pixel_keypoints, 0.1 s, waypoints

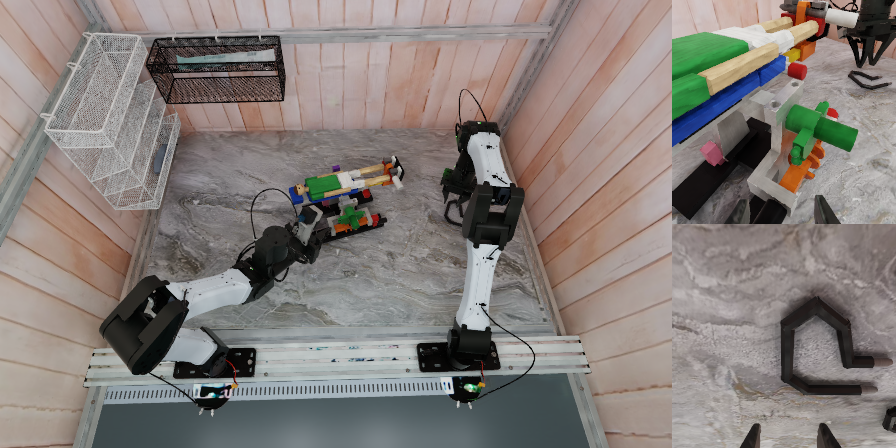R 343 -66 1069, -5 65 76, 92 32 -21, 31. L -35 8 931, 64 -48 60, 74 58 -33, 35. Camera 966, -1 -49 -87

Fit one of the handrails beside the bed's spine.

R628423513604463513624473512 L452540493493510492480494489
